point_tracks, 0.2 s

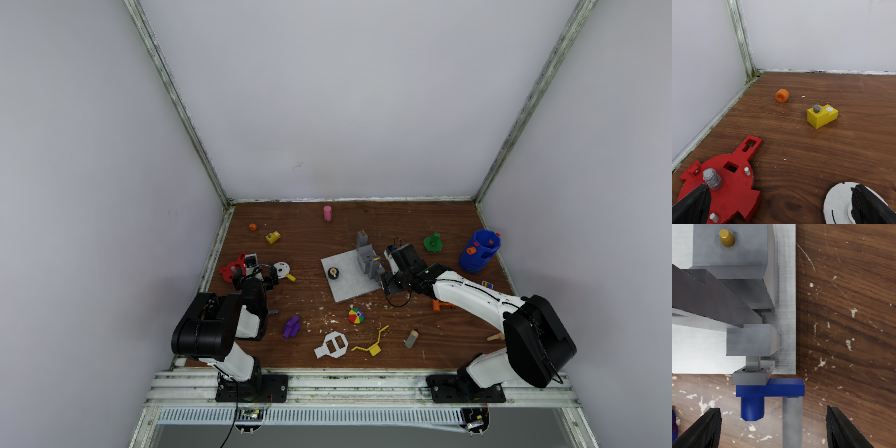R 190 193 909, -17 21 96, 95 -21 21, 71. L -281 150 937, -27 -58 77, 96 -15 23, 94. Camera 910, -2 -64 -77
0: (407.2, 280.7, 0.793)
1: (379.8, 284.4, 0.899)
2: (404.2, 277.6, 0.919)
10: (257.0, 293.9, 0.845)
11: (272.1, 264.1, 0.950)
12: (238.3, 270.1, 0.924)

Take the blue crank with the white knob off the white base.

0: (405.9, 280.3, 0.801)
1: (378.5, 283.8, 0.906)
2: (402.5, 277.0, 0.926)
